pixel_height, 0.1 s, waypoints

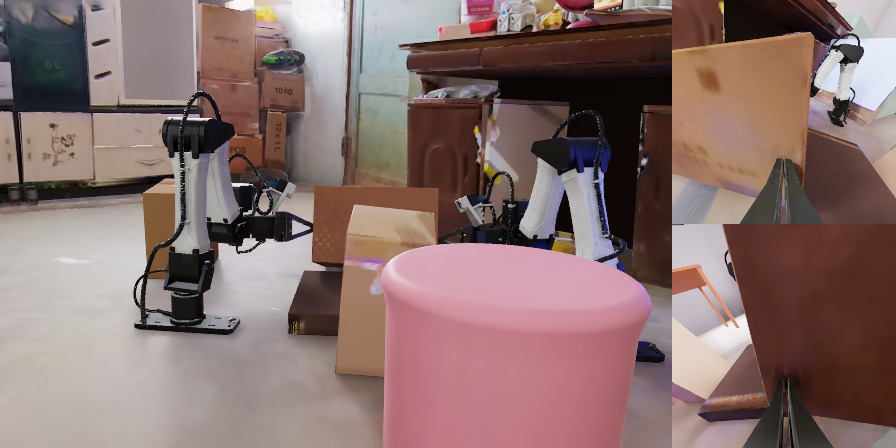R 256 302 1304, -100 2 -5, -4 36 93, 4. L -51 283 1330, 99 2 12, 12 -27 -96, 2. Camera 439, 0 20 98, 100 -2 0

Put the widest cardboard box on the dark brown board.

R439230168507496502499 L315221180505507498503
